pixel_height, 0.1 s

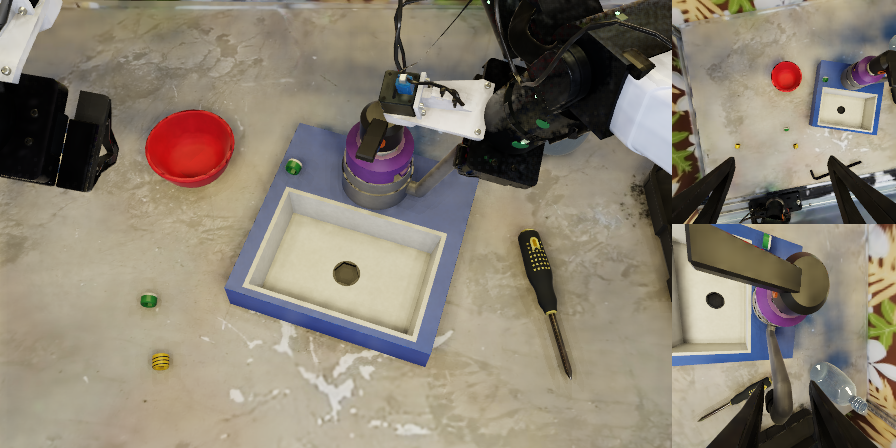R 138 528 374, -16 92 35, 23 -31 92, 44. L -219 407 292, 9 90 43, 98 0 -20, 94. Camera 696, 0 88 48, 100 0 0

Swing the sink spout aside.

R483118176508473486501 L047143288
